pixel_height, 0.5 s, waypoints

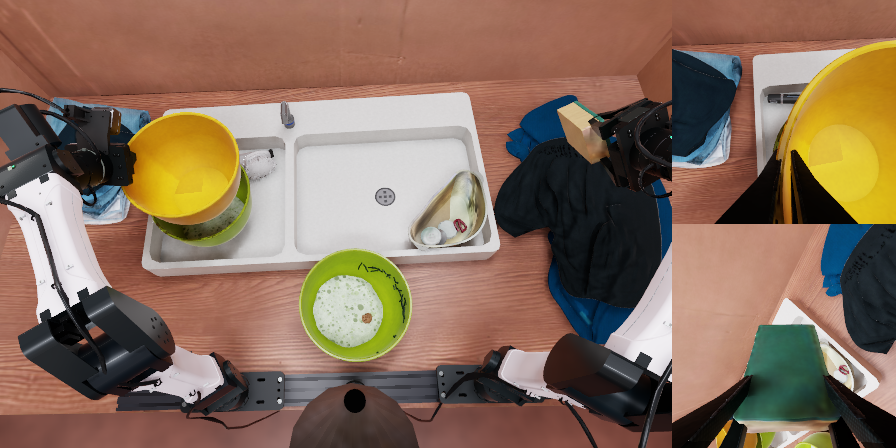R 375 518 347, -17 68 71, 50 68 -53, 55. L -404 622 390, 8 76 65, 100 -3 -8, 6. Camera 887, -3 93 38, 100 4 0

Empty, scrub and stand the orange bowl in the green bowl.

R599136369500500500460 L136169220497501496494
